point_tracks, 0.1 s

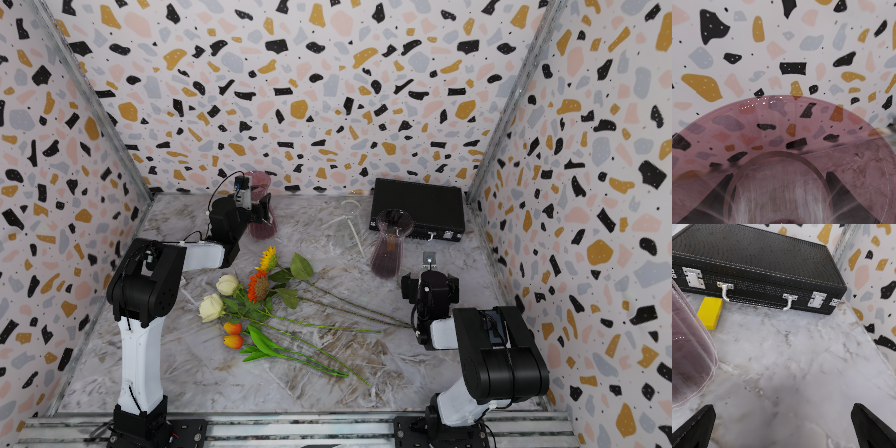R 255 144 945, 23 -38 90, 97 -1 -25, 98. L -235 -88 1025, 23 -68 70, 97 19 -13, 69. Camera 888, 2 -65 -76
0: (429.7, 301.7, 0.837)
1: (407.0, 275.8, 0.959)
2: (451.6, 277.1, 0.930)
10: (240.0, 221.5, 0.941)
11: (271.1, 197.0, 1.019)
12: (243.0, 191.7, 1.031)

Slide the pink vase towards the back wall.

0: (429.7, 301.7, 0.837)
1: (407.1, 275.7, 0.959)
2: (451.7, 277.1, 0.930)
10: (240.7, 223.7, 0.943)
11: (265.3, 197.8, 1.023)
12: (250.0, 194.9, 1.030)
